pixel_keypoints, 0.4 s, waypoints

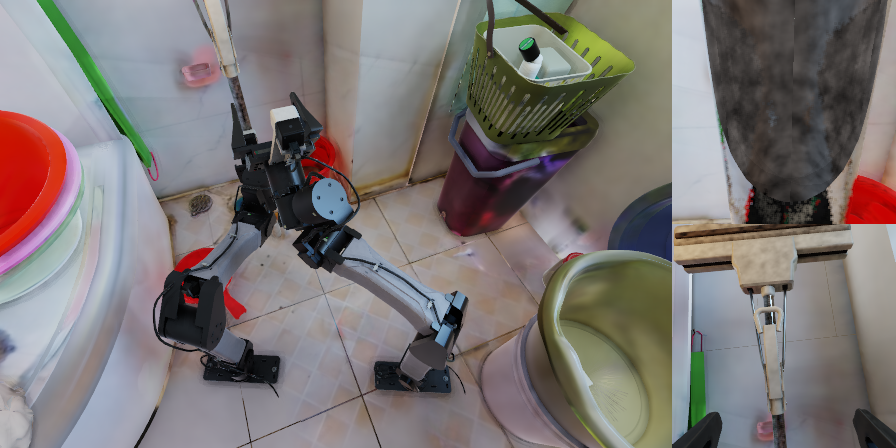R -110 -184 497, -28 -96 -6, 91 -29 30, 92. L -220 -205 834, -29 -86 42, 96 -25 16, 19. Camera 957, 0 -55 -84

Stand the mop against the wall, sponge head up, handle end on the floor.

R450436507391339510460318507 L423418540422375561415377564
